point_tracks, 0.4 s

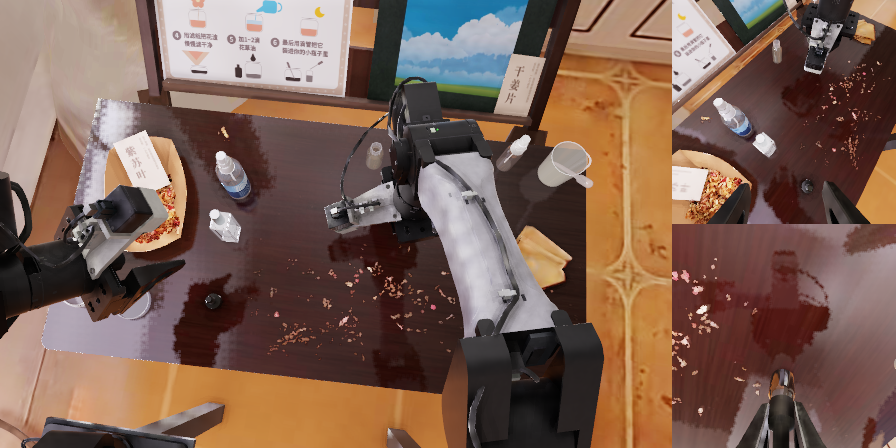R 100 -10 741, -1 25 97, -21 -95 25, 18. L -192 23 565, 63 -20 75, 52 82 -23, 53. Camera 760, 0 -25 -97
0: (418.7, 191.1, 0.625)
1: (408.3, 229.8, 0.736)
2: (402.0, 205.0, 0.745)
10: (46.5, 274.7, 0.475)
11: (176.4, 273.2, 0.557)
12: (147.0, 218.2, 0.573)

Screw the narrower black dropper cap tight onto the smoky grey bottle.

0: (417.7, 192.4, 0.630)
1: (400.0, 229.1, 0.741)
2: (409.0, 208.6, 0.749)
10: (46.6, 274.7, 0.475)
11: (176.6, 273.4, 0.557)
12: (147.0, 218.1, 0.573)
